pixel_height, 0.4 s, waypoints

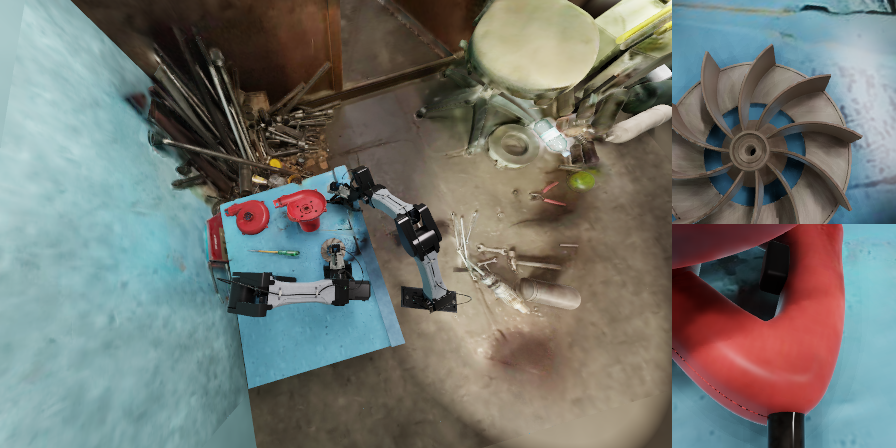R -75 851 320, -87 48 -5, 0 11 99, 12. L -50 818 58, -6 79 61, 100 2 7, 14. Camera 885, -7 97 24, 100 7 0

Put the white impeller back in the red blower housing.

R333200036500501499488 L339258029502499500499
